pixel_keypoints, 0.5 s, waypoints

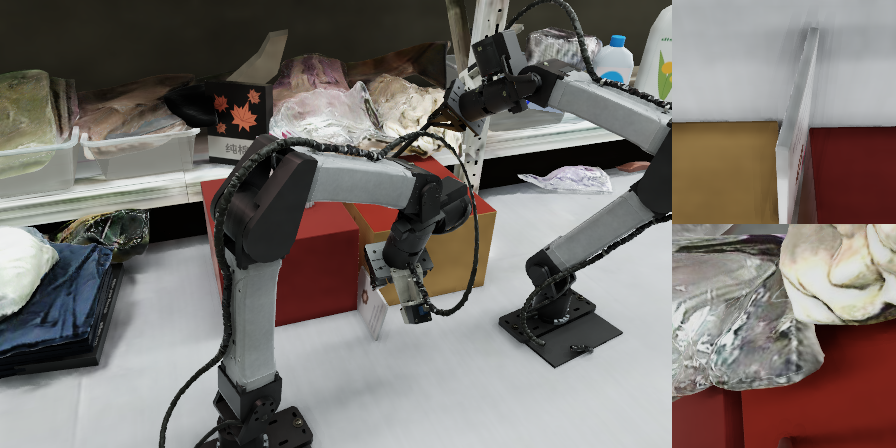R 198 -209 1062, -58 12 81, 72 54 44, 12. L 90 101 925, -15 57 81, -95 15 -28, 46. Camera 687, 0 -86 -52

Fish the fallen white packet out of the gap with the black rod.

R675360541617364521619378515 L563542533530604523561598522
